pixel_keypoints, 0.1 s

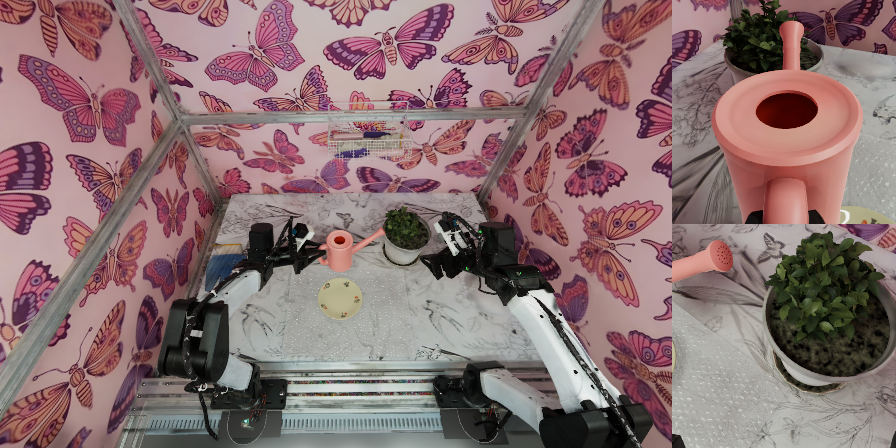R 276 73 767, -41 -14 90, 83 -46 31, 92. L -46 78 836, 91 -12 39, 35 70 -62, 18. Camera 895, -1 -63 -78

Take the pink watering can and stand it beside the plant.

R624547454572571432591527463 L465552482506555470505547458
